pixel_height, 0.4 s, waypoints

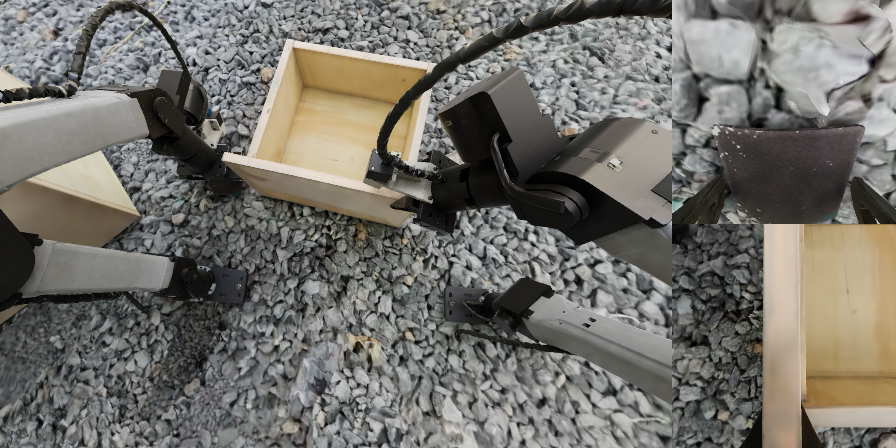R 84 403 119, -50 86 12, 24 1 97, 15. L -289 543 227, 0 100 -1, 100 0 -3, 88. Camera 557, -5 98 20, 100 5 0

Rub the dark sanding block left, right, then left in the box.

R398202148500499499485 L224176014500500500491
